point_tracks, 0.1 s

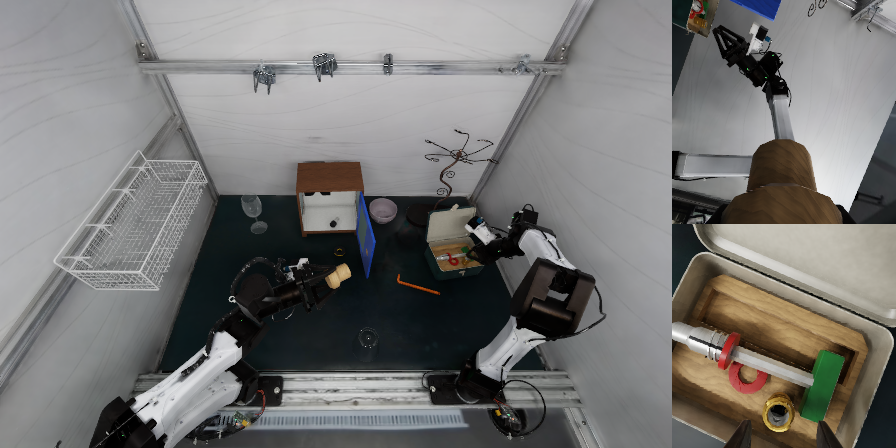R 470 98 933, -28 23 93, 83 -43 36, 37. L -8 133 670, 93 -32 21, -18 -85 -49, 54. Camera 883, 1 -64 -77
0: (503.4, 247.4, 0.821)
1: (467.9, 256.5, 0.923)
2: (478.7, 248.8, 0.943)
10: (285.8, 296.1, 0.645)
11: (330.0, 266.4, 0.651)
12: (335.6, 289.1, 0.688)

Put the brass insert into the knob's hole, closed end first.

0: (502.5, 249.3, 0.824)
1: (467.2, 258.8, 0.924)
2: (477.9, 250.8, 0.945)
10: (285.8, 296.1, 0.645)
11: (331.6, 272.9, 0.662)
12: (334.1, 282.9, 0.678)
